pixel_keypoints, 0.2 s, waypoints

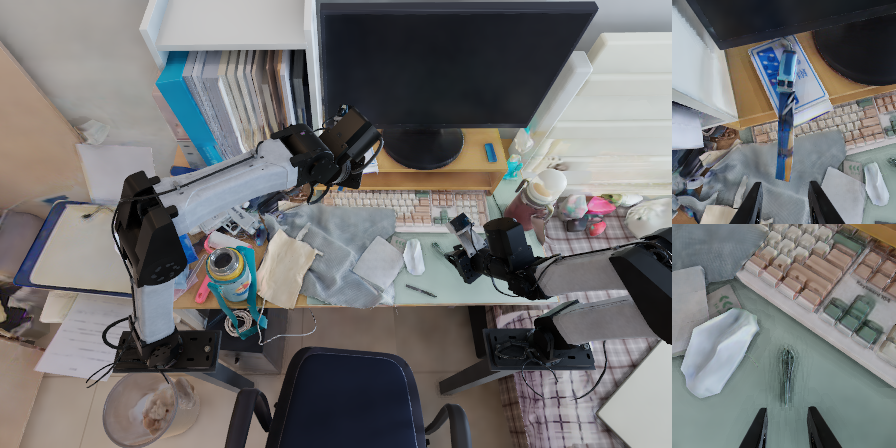R 282 70 924, -39 -10 91, 80 -52 29, 29. L 14 -118 805, 16 -14 98, 97 21 -13, 33. Camera 895, -1 -48 -88

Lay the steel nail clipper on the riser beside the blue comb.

R654556497607550495624530498 L497416500520420499493412500
